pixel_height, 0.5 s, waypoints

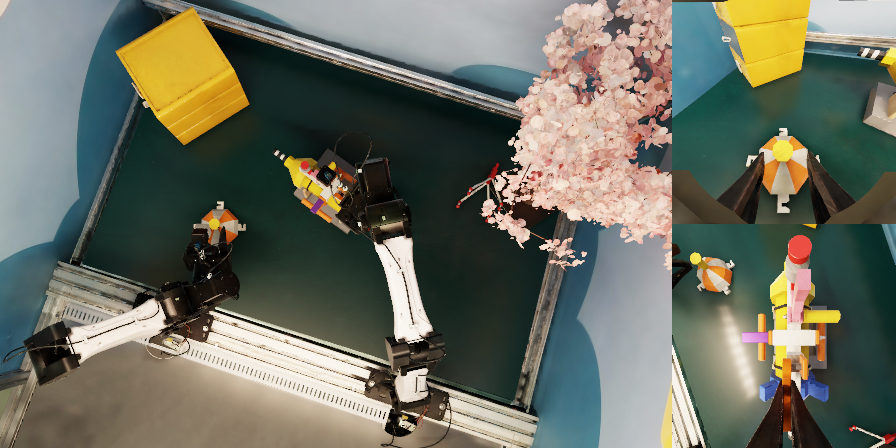R 25 1199 206, -35 90 25, 60 1 80, 8. L -294 1312 153, 1 43 90, 100 0 -1, 47. Camera 1404, 0 99 13, 100 0 0

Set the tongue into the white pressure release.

R347201206500500501492 L213232092500500500501
